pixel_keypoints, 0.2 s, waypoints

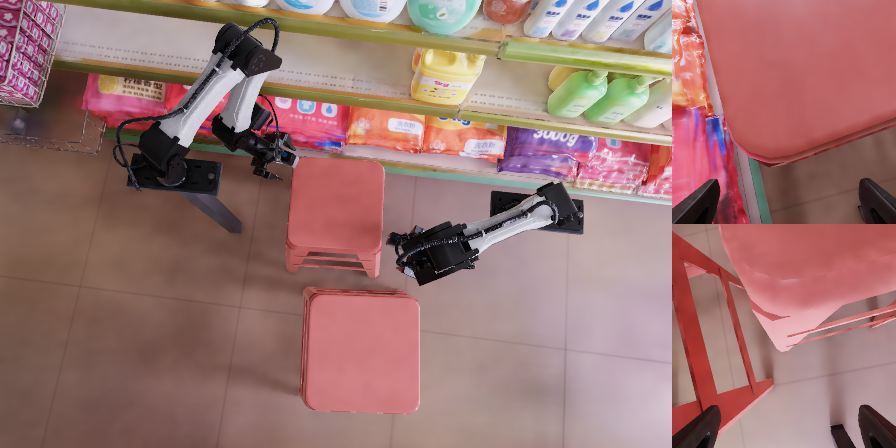R 199 84 1269, -48 6 87, 32 -92 24, 93. L -149 -178 1295, 61 32 73, -40 92 -7, 93. Camera 1147, 1 -20 -98

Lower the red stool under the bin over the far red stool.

R599560460558586452572527459 L418375481440429488454371488
